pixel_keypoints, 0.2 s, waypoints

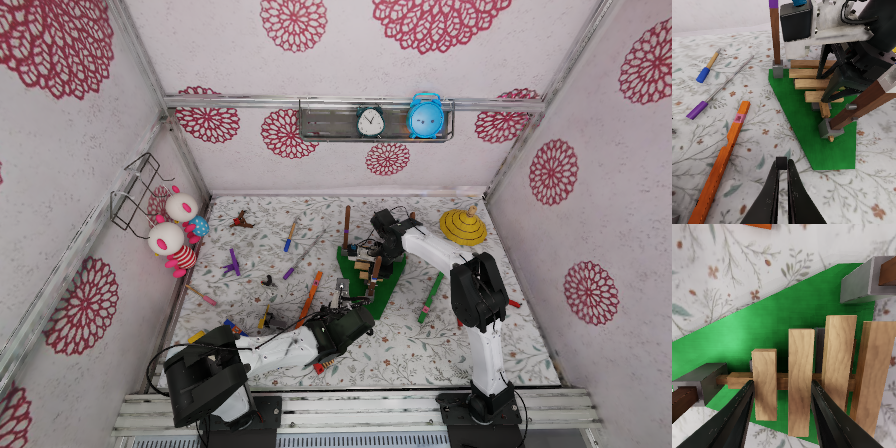R 119 151 980, -30 56 77, 14 -77 62, 57. L 15 228 859, 9 -24 97, 99 12 -6, 10. Camera 909, 2 -62 -79

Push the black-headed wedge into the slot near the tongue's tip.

R552549492535582506536568481 L501654500508619500502617500
